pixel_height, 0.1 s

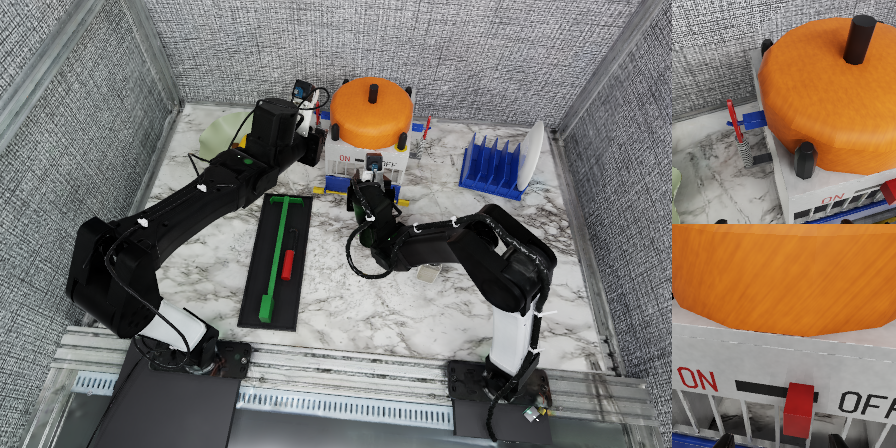R 84 724 568, 0 19 98, 100 0 0, 43. L -41 600 585, 37 43 82, 91 0 -41, 49. Camera 871, 1 86 51, 100 -1 0

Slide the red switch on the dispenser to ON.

R367173135498500500501 L302134275505503498501
